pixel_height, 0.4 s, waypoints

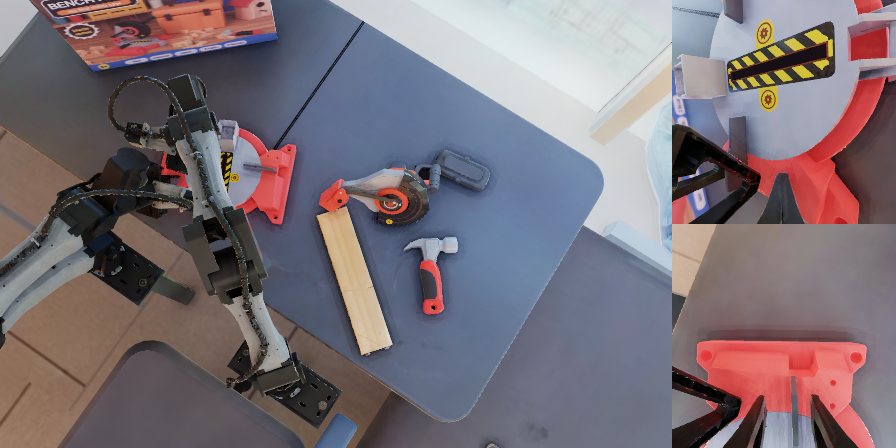R -304 1292 400, -40 91 6, 16 1 99, 35. L -313 1299 355, 43 78 45, -13 55 -82, 0. Camera 1355, 0 98 20, 100 0 0

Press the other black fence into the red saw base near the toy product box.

R202156105505535513501 L173179062499500501500
